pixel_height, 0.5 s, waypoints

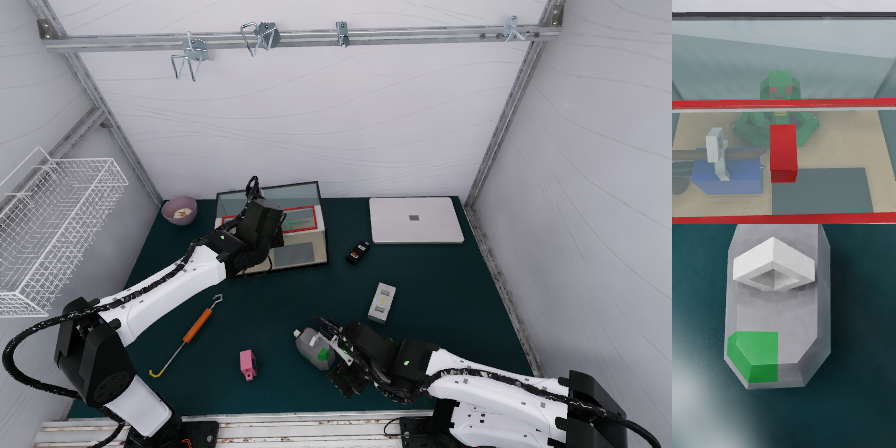R 2 769 265, -47 82 33, 60 2 80, 87. L -194 616 549, -11 54 84, 99 0 13, 46. Camera 856, -1 74 67, 100 2 0

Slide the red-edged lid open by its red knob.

R340355102507501506501 L265225244503497501499
